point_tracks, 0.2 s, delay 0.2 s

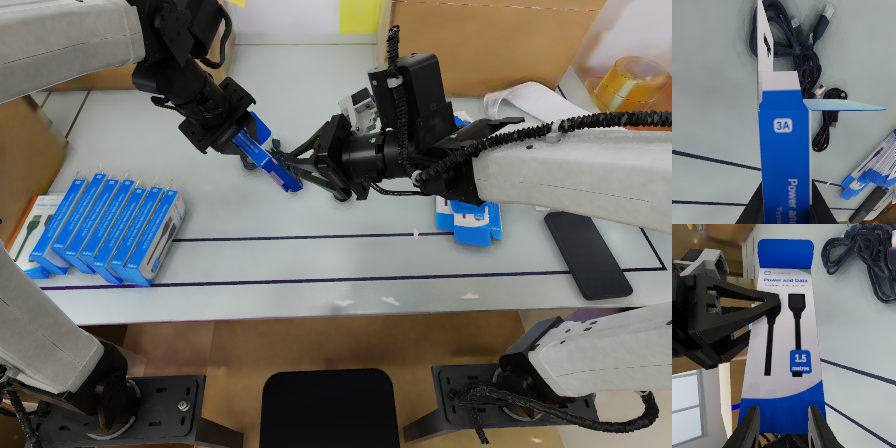R -49 -82 517, -82 0 57, 50 48 72, 32. L -138 -123 582, 32 33 89, 70 -72 2, 22. Camera 554, 2 -55 -83
0: (377.2, 156.4, 0.449)
1: (290.4, 153.8, 0.499)
2: (311.4, 175.8, 0.536)
10: (198.4, 97.1, 0.475)
11: (257.4, 136.0, 0.582)
12: (238.7, 155.1, 0.581)

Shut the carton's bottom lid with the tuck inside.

0: (371.1, 162.1, 0.447)
1: (284.9, 159.1, 0.498)
2: (305.9, 180.3, 0.534)
10: (198.2, 96.5, 0.475)
11: (256.6, 136.2, 0.582)
12: (239.2, 154.1, 0.581)
